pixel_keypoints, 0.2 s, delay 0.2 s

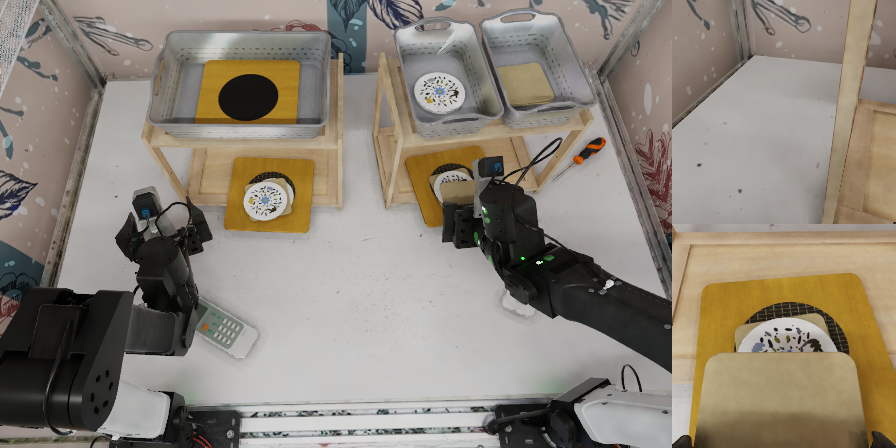R 231 -32 807, -9 -44 89, 99 -9 6, 79. L -304 -22 804, -36 -73 59, 93 -30 20, 93. Camera 808, 0 -44 -90

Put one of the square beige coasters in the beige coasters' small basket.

R701523374636474393695465391 L337561500359467500294496500
